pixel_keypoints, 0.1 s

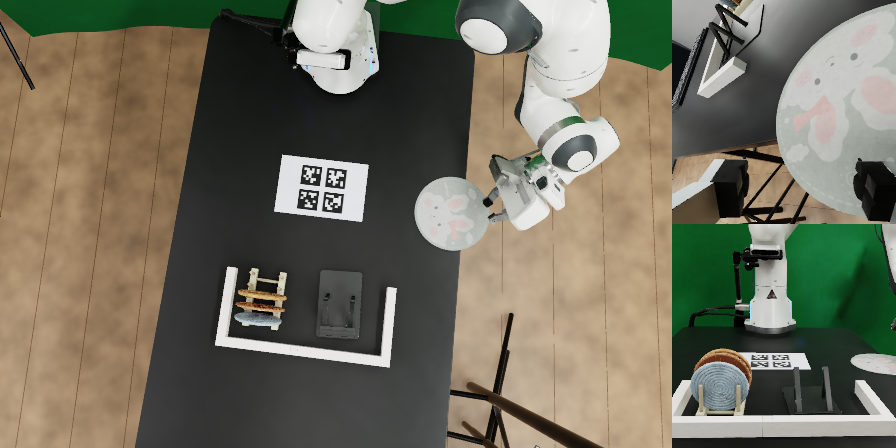R 351 -33 1199, -72 54 44, 3 -61 80, 51. Camera 1242, 0 -17 -99

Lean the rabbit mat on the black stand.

R715436523669484511663466511
